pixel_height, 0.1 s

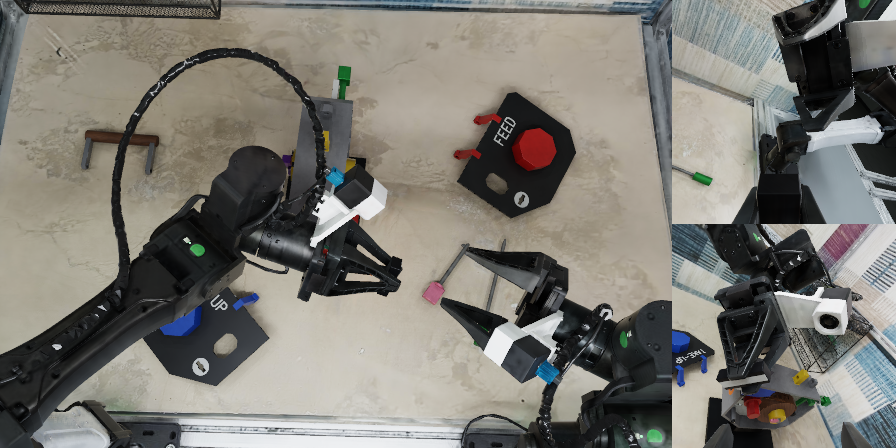R 142 664 147, -89 6 46, 32 -64 70, 63. L 62 702 163, 94 16 -30, -17 -55 -82, 19. Camera 1002, 1 95 30, 100 -1 0

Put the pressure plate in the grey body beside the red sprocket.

R465302338474489502502 L377295303527502491481
